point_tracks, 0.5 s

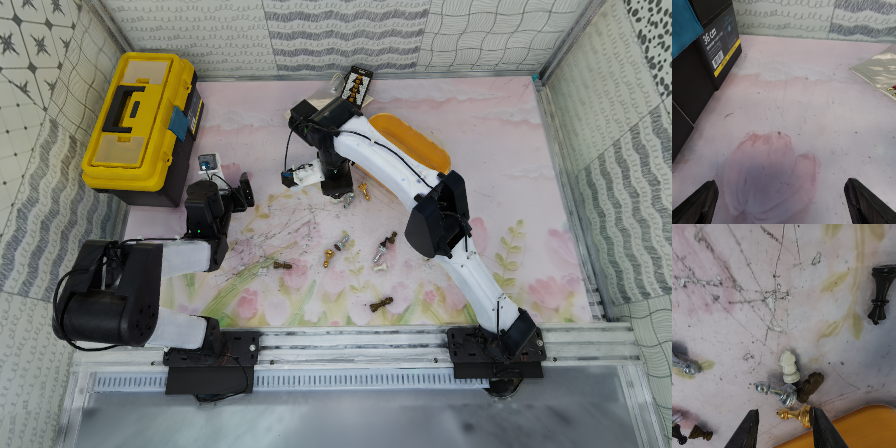R 0 -85 849, 3 38 92, -15 -91 38, 35. L -262 -105 862, -8 -67 74, 100 -10 2, 84. Camera 838, -2 -36 -93
0: (333.9, 160.0, 0.738)
1: (337.6, 198.1, 0.839)
2: (334.1, 177.7, 0.860)
10: (217.8, 212.4, 0.774)
11: (247.8, 177.7, 0.863)
12: (204.1, 181.8, 0.861)

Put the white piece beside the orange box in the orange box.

0: (330.0, 166.7, 0.757)
1: (334.3, 202.6, 0.858)
2: (330.2, 182.5, 0.879)
10: (217.8, 212.4, 0.774)
11: (247.8, 177.6, 0.863)
12: (204.0, 181.7, 0.861)
